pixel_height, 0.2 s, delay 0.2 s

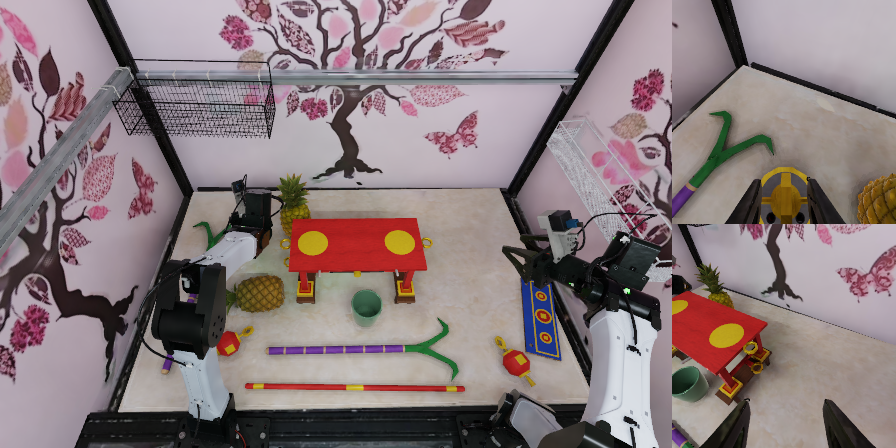R 381 580 418, -50 34 80, 85 0 53, 54. L -256 741 640, -41 51 76, 88 1 48, 33. Camera 880, 0 77 63, 100 0 0

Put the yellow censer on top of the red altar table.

R517245301500500500501 L246214140501501499495
